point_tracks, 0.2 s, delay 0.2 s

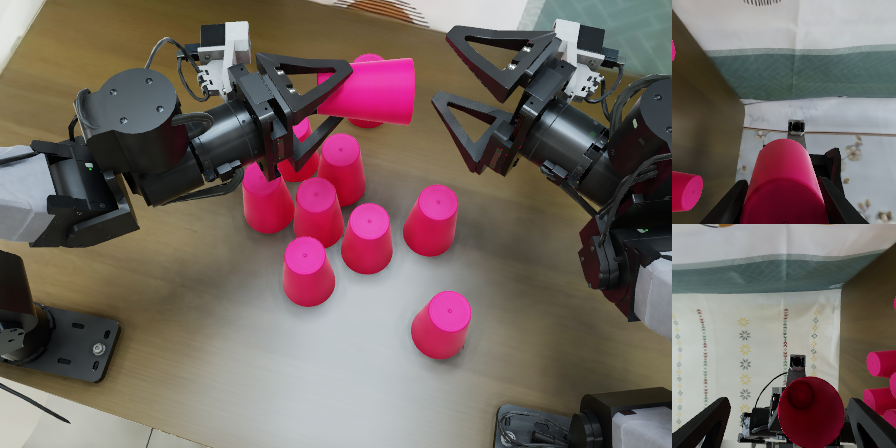R 106 -135 574, -77 -59 26, 0 40 92, 91. L 0 -123 589, 87 -43 24, 3 -43 -90, 50. Camera 705, -1 -40 -92
0: (570.5, 147.5, 0.543)
1: (466.2, 30.9, 0.523)
2: (445.3, 108.0, 0.625)
10: (216.0, 143.0, 0.560)
11: (336.9, 65.6, 0.557)
12: (334.5, 112.7, 0.620)

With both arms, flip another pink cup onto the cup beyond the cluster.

0: (570.5, 147.5, 0.543)
1: (466.2, 30.6, 0.522)
2: (445.2, 108.2, 0.625)
10: (215.4, 140.6, 0.557)
11: (335.4, 60.0, 0.551)
12: (335.1, 106.1, 0.613)
